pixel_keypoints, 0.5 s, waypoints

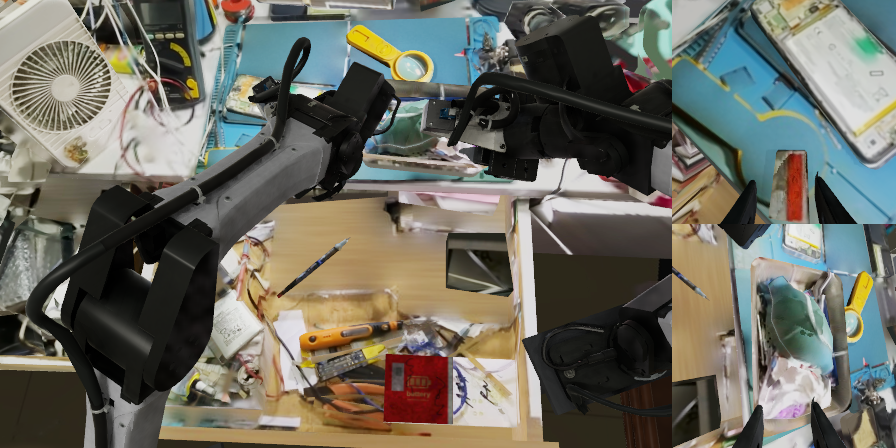R 165 -107 667, -40 -10 91, 13 -99 -5, 31. L -54 -92 779, -30 -9 95, 78 -60 18, 39. Camera 700, -9 -36 -93

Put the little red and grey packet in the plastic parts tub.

R706363500630398500636343500 L485402500467399495457410505
